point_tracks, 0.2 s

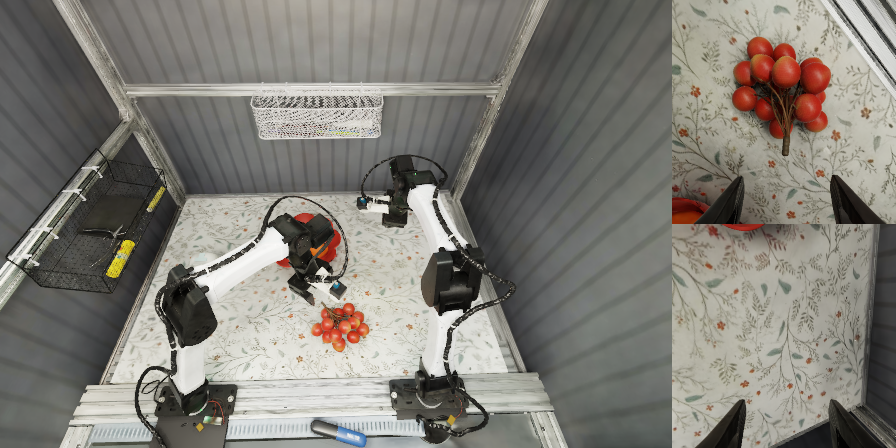R 165 -23 919, -12 31 94, 11 -94 32, 58. L -47 191 798, 27 76 60, -62 61 -49, 58. Camera 893, -1 -63 -78
0: (400.6, 202.4, 0.806)
1: (387.5, 228.4, 0.907)
2: (388.9, 205.4, 0.932)
10: (303.9, 264.1, 0.726)
11: (309.4, 304.1, 0.779)
12: (327.7, 283.5, 0.817)

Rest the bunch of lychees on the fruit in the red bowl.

0: (400.7, 202.4, 0.806)
1: (387.5, 228.6, 0.906)
2: (388.9, 205.2, 0.932)
10: (304.8, 264.9, 0.730)
11: (310.3, 304.4, 0.783)
12: (328.1, 284.2, 0.821)
